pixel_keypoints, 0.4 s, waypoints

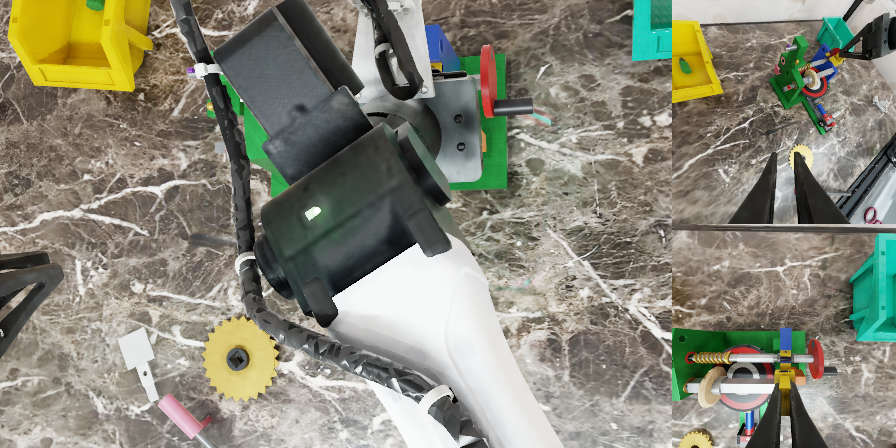R 62 -90 560, 27 -40 88, 95 -3 -30, 9. L -230 38 592, 72 -44 54, 70 45 -56, 18. Camera 692, -32 -7 -95

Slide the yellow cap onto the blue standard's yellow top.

R549407508572334505599330510 L096696500215589502193557498
